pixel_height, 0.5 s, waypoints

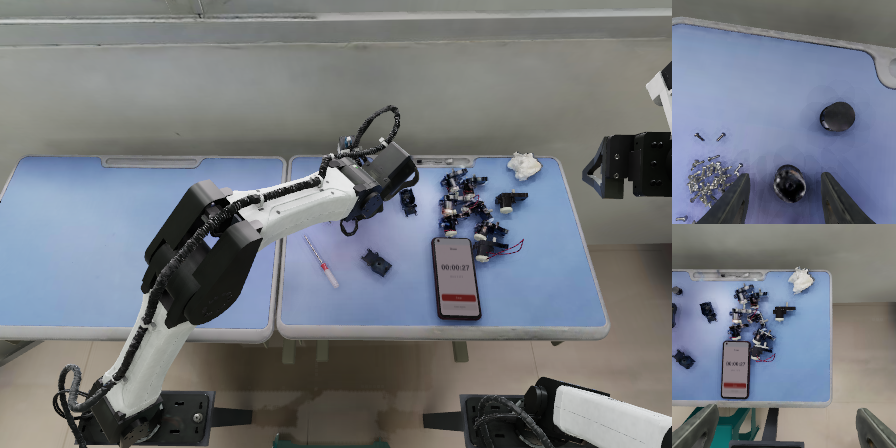R 362 402 270, 2 88 47, 100 -1 -3, 94. L 24 689 409, -10 84 54, 99 1 16, 49. Camera 703, 0 89 45, 100 0 0

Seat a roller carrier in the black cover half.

L349197014500500500465
